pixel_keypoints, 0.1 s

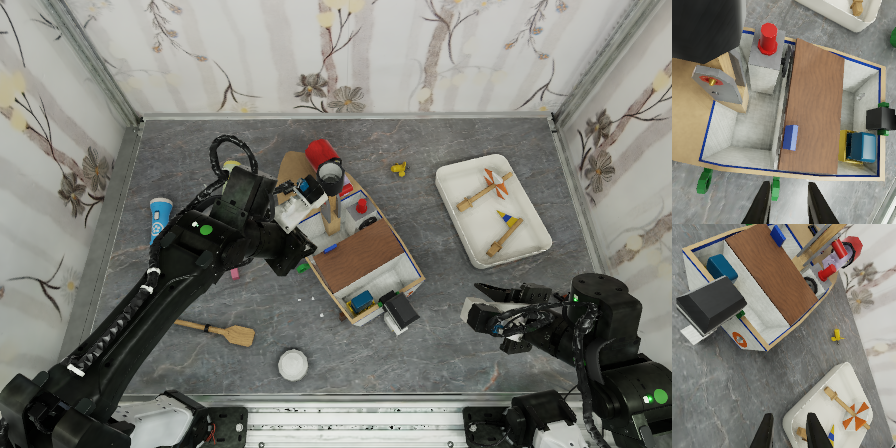R 235 115 654, -54 -27 80, 23 -96 -17, 22. L -54 35 718, 56 12 82, 60 62 -50, 27. Camera 858, 0 -45 -89

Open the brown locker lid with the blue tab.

R715657499641621500649585499 L433525517480554525466522522
